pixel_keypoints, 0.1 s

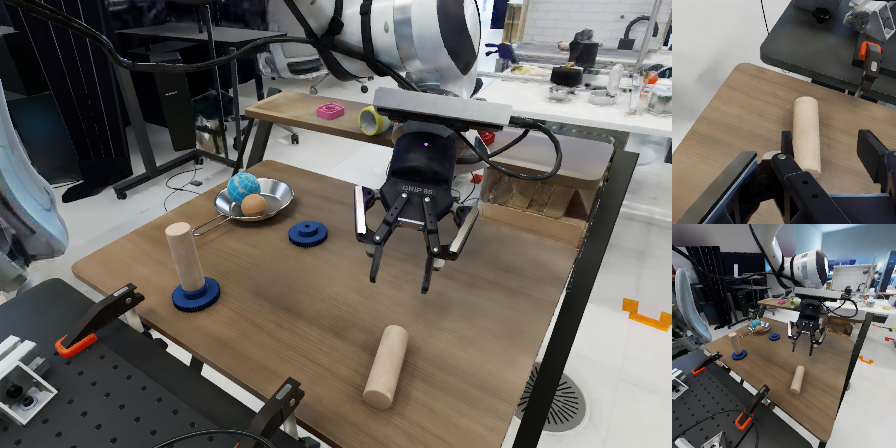R 68 59 472, -24 91 -33, -97 -19 18, 49. Camera 401, -4 -84 -55

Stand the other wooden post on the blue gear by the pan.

R580464522593618517528598531
